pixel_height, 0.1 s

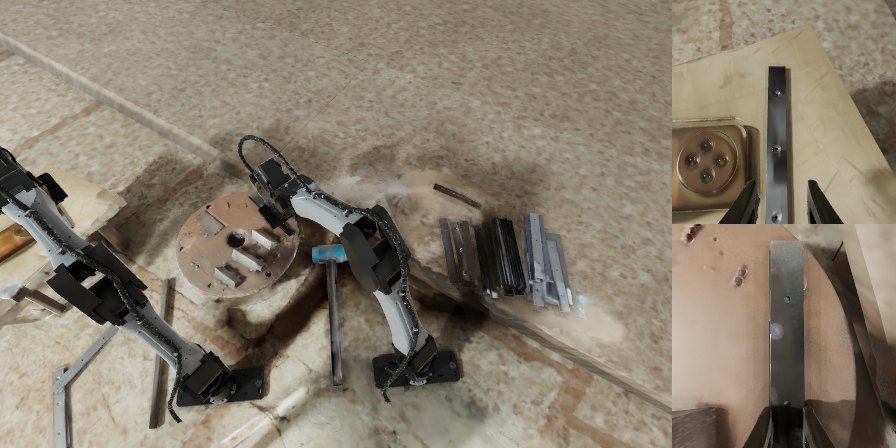R -183 837 582, -34 86 37, 74 0 68, 21. L -695 678 524, -48 72 50, 72 0 69, 32. Camera 940, -2 84 55, 100 2 0

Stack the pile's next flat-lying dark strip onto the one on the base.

R276217092499498498479 L044199262500500500499
